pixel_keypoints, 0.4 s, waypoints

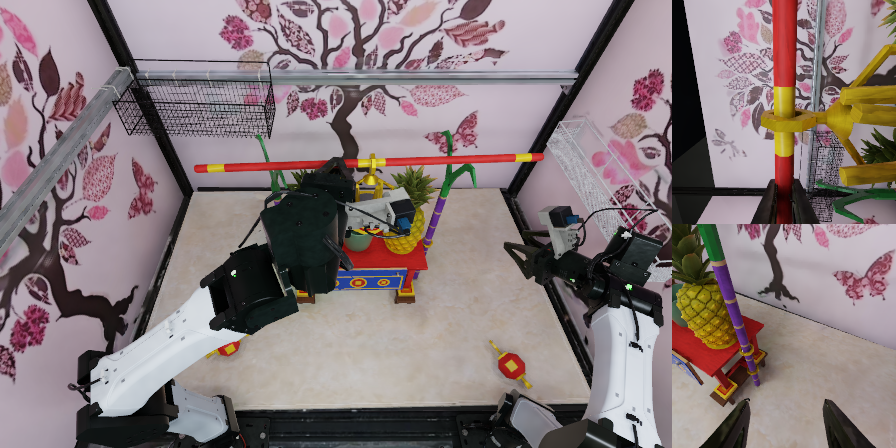R 382 36 713, -48 -40 78, 85 -42 31, 54. L 2 -83 503, 16 -77 61, 0 62 78, 11. Camera 880, 0 -63 -77

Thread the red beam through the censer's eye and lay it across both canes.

R740574503667543498692519504 L490464556506389540506373559
